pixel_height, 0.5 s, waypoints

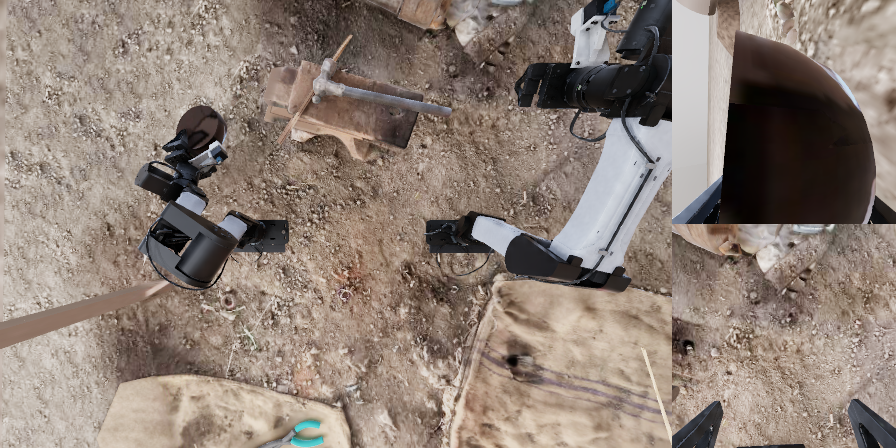R 359 551 263, 0 89 46, 100 1 -2, 95. L -442 780 234, -8 47 88, 30 85 -43, 84. Camera 851, -6 100 1, 100 6 0

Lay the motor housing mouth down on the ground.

R547085300 L206158061493502492511
